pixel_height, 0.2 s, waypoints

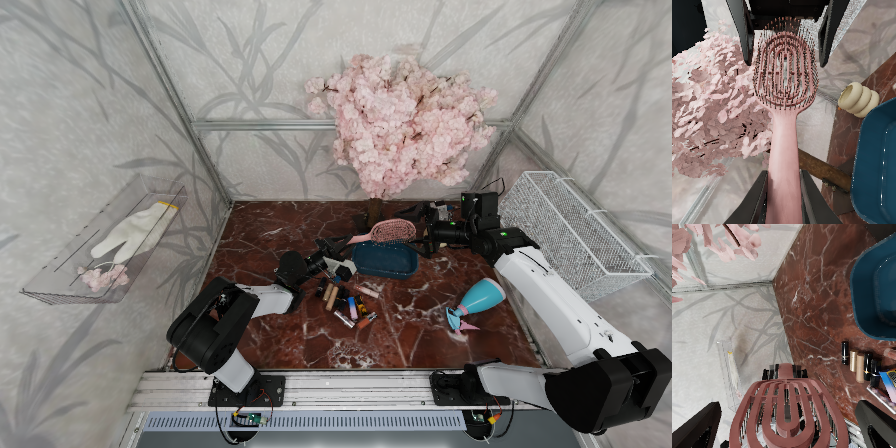R 184 497 396, -79 43 43, 35 90 -25, 95. L 39 553 394, 84 -18 52, 36 90 -26, 26. Camera 797, 0 77 64, 100 0 0

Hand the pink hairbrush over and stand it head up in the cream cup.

R397230293503503499500 L350241244499499500474
